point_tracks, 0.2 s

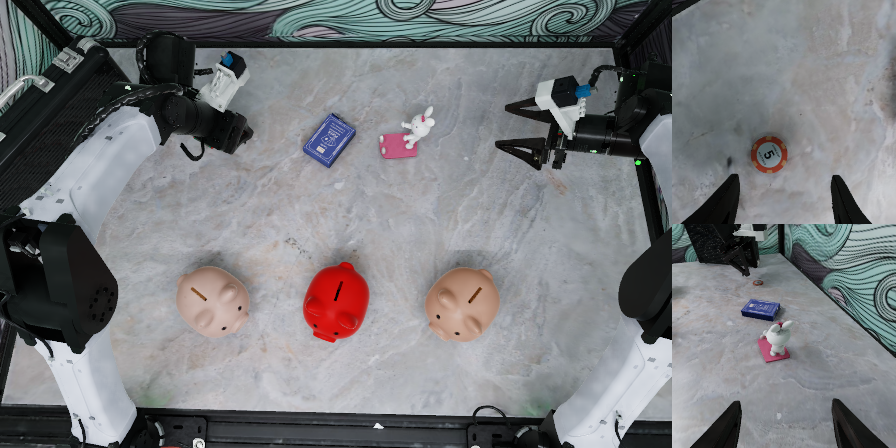R 280 -159 702, -88 -19 44, 33 -91 27, 63. L -190 -180 788, 26 -12 96, 85 49 -17, 65. Camera 758, -2 -29 -96
0: (592.6, 133.6, 0.650)
1: (502.6, 148.2, 0.691)
2: (514.0, 104.9, 0.713)
10: (193.6, 118.0, 0.673)
11: (250.9, 135.9, 0.781)
12: (212.9, 114.8, 0.795)

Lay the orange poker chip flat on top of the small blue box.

0: (592.6, 133.5, 0.650)
1: (502.5, 148.4, 0.691)
2: (514.1, 104.5, 0.713)
10: (173.5, 117.2, 0.664)
11: (235.4, 137.8, 0.770)
12: (200.0, 113.6, 0.786)
